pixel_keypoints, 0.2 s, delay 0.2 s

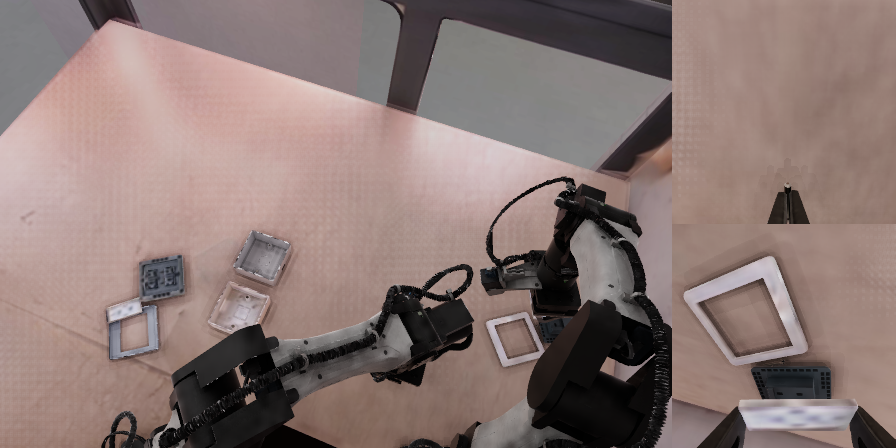R 365 137 793, 11 58 80, 10 -81 58, 63. L 91 248 781, -2 46 89, 94 30 -14, 2. Camera 839, 2 -46 -89

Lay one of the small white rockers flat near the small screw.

R722564503706641508699589498 L560695527554718523545713522
